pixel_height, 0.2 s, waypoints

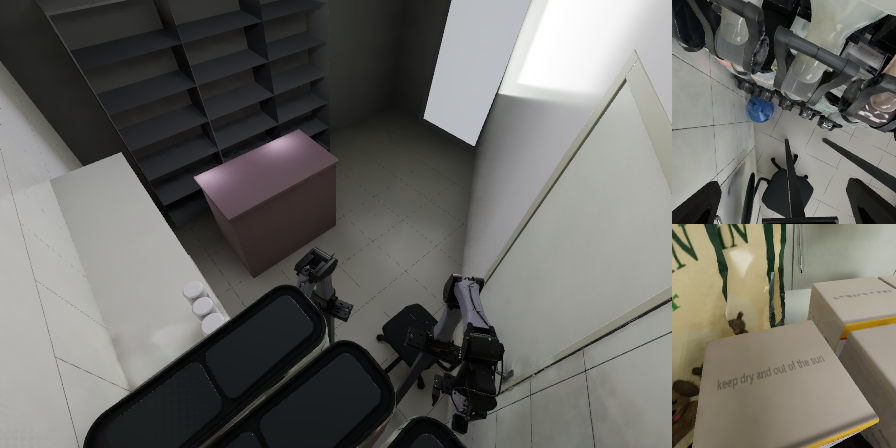R -327 1183 304, -80 35 -48, -51 -1 86, 65. L 320 1012 165, -19 90 -40, -92 -1 40, 92. Camera 1526, 0 77 64, 100 0 0

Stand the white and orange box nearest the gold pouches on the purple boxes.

R242373343500500500494 L451409514
